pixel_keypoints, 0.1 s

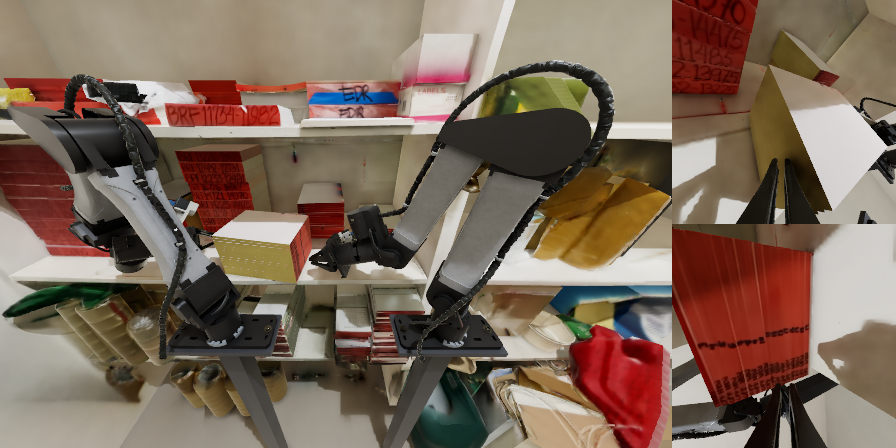R -61 99 535, -86 23 46, 41 85 34, 10. L -337 42 555, 65 -6 76, 74 -19 -65, 9. Camera 413, 0 -87 -49

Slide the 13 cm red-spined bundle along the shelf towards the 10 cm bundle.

R517543500477549502480558497 L328529490387519482383523493
